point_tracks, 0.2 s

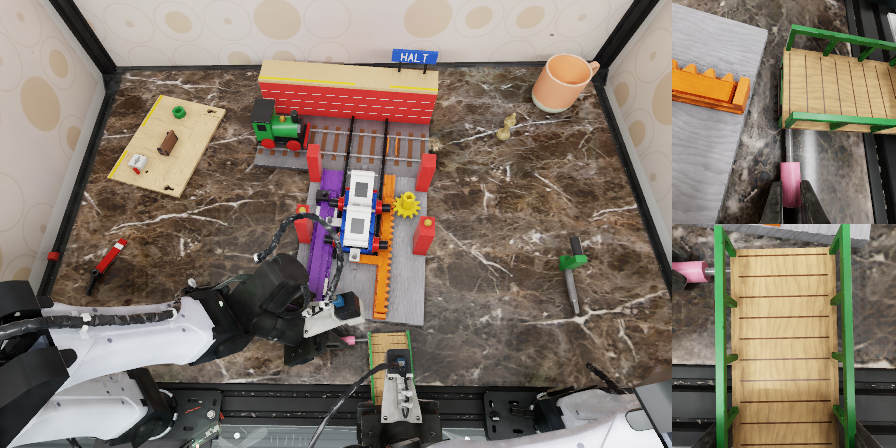R 88 279 608, 3 1 100, 100 -3 -3, 67. L 5 191 666, 73 38 57, 5 80 -60, 12. Camera 702, -3 -43 -90
0: (405.4, 453.2, 0.488)
1: (365.5, 409.2, 0.609)
2: (422.9, 408.2, 0.606)
10: (280.7, 321.7, 0.598)
11: (339.7, 348.7, 0.657)
12: (338.5, 330.0, 0.676)

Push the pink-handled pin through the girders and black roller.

0: (403.4, 453.9, 0.490)
1: (378.5, 411.3, 0.611)
2: (408.9, 410.8, 0.609)
10: (286.4, 320.3, 0.598)
11: (344.9, 344.5, 0.659)
12: (344.2, 332.8, 0.671)
